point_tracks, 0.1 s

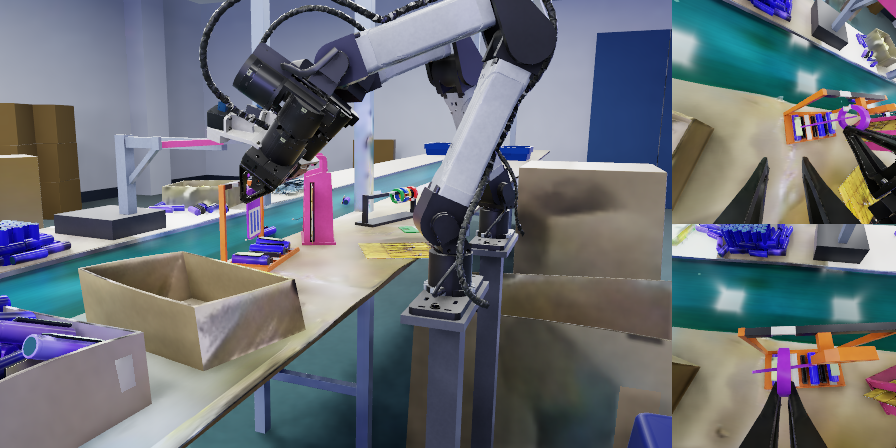R -124 -70 1002, -68 66 32, 28 -17 94, 10. L -130 -52 886, -51 60 61, 32 -52 79, 36. Camera 258, 0 -98 -18
0: (311.2, 135.9, 0.963)
1: (262.0, 185.0, 0.988)
2: (268.8, 183.3, 1.016)
10: (287.9, 136.4, 0.813)
11: (259.9, 182.0, 0.908)
12: (244.0, 199.1, 0.864)

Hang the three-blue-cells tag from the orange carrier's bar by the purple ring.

0: (307.8, 137.7, 0.963)
1: (259.8, 186.3, 0.993)
2: (264.5, 185.2, 1.012)
10: (288.0, 136.5, 0.813)
11: (260.0, 182.0, 0.908)
12: (244.1, 199.2, 0.864)
